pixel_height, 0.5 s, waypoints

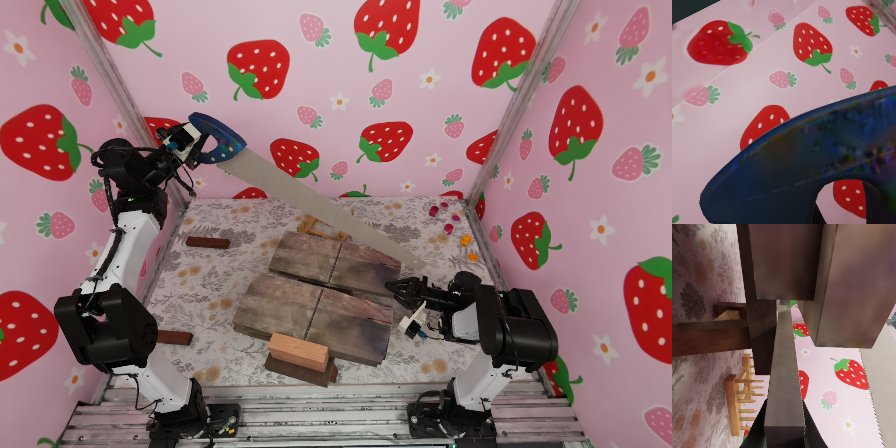R 143 722 403, -96 0 27, 0 -100 -1, 19. L -299 370 616, 62 -25 75, 62 74 -26, 27. Camera 871, 0 75 66, 100 0 0

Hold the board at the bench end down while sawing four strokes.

R390285177515498498481 L178124520498475461473
